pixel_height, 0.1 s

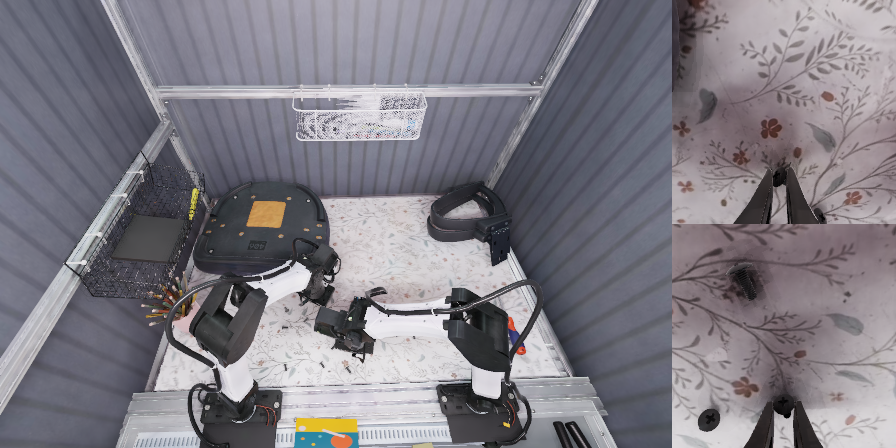R 46 866 271, 3 99 16, 99 0 -14, 14. L -60 859 410, 9 98 17, 88 0 -48, 8. Camera 881, -1 77 64, 100 1 0

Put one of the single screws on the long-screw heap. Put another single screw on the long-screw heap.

R356344013500499500486 L318302011496499502492
